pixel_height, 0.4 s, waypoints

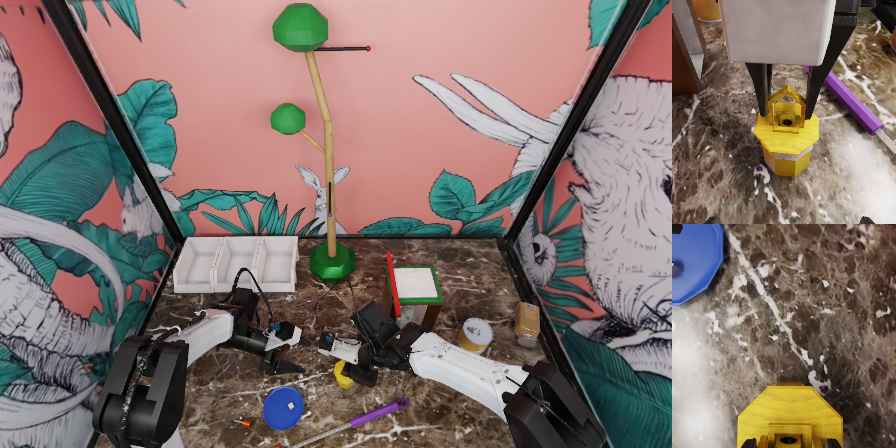R 15 801 315, -49 86 13, 24 -1 97, 30. L -88 777 331, 90 41 -13, -15 0 -99, 59. Camera 882, -1 71 70, 100 1 0

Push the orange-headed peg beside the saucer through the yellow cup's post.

R360375119499512496514 L303356105500500500501
